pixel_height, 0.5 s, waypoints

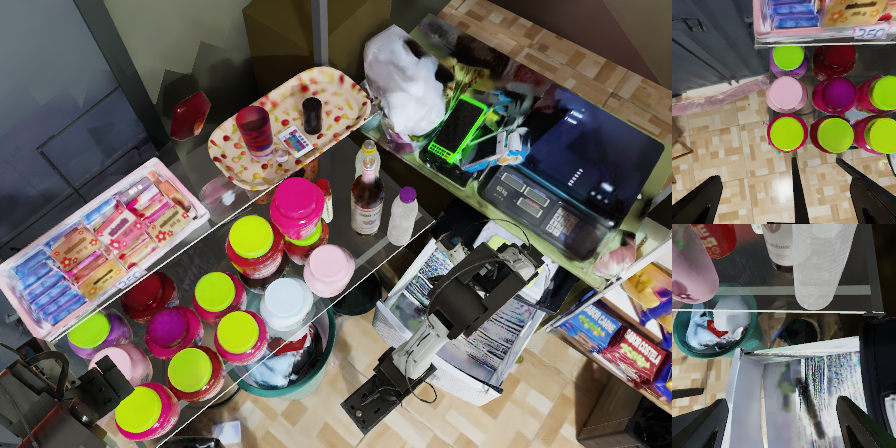R 249 1113 443, -54 72 44, 70 8 71, 79. L -390 824 124, -32 87 37, 76 1 65, 92. Camera 1231, 0 89 45, 100 0 0

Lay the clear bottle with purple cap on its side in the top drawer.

R440239165538507528506 L085394407
